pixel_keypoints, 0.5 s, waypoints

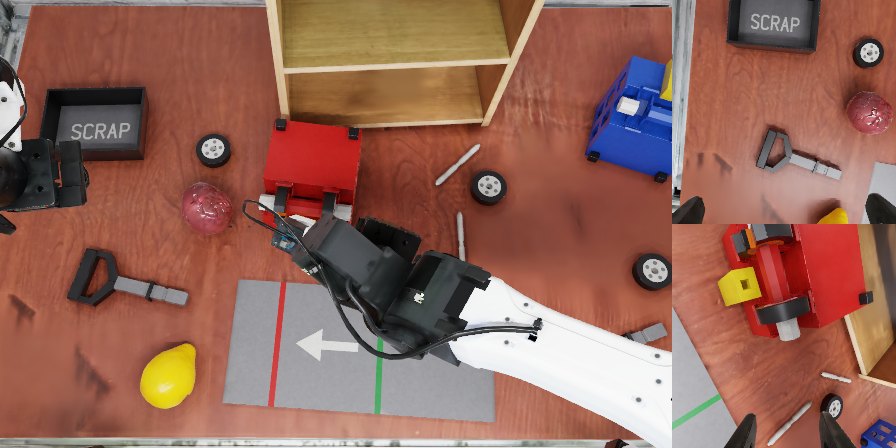R 36 23 749, -9 -30 95, 37 -89 -25, 38. L -324 -43 676, -5 1 100, 99 -11 6, 94. Camera 855, 0 -37 -93

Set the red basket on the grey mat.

R499567566481536555489468545 L148426500
